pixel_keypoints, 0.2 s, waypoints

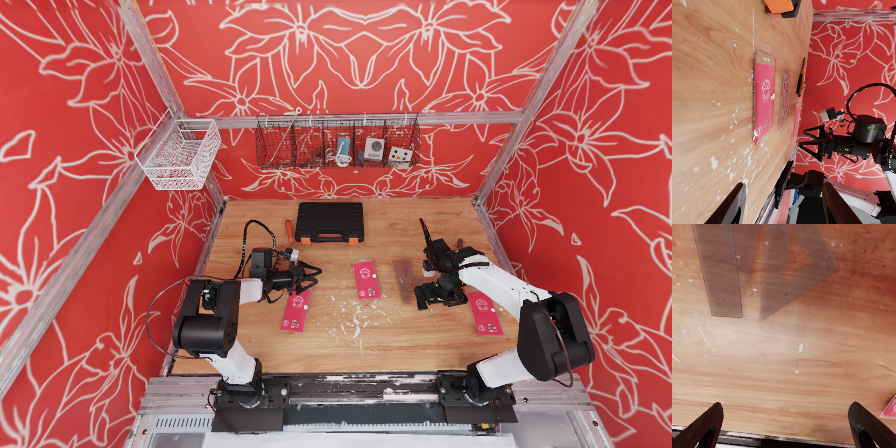R 305 250 853, 0 67 74, 99 -10 9, 93. L -66 170 892, 92 -1 39, 28 -69 -66, 55. Camera 897, -2 -64 -77

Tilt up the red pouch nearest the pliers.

R581571532554602534592598527 L442583495481569497477587491
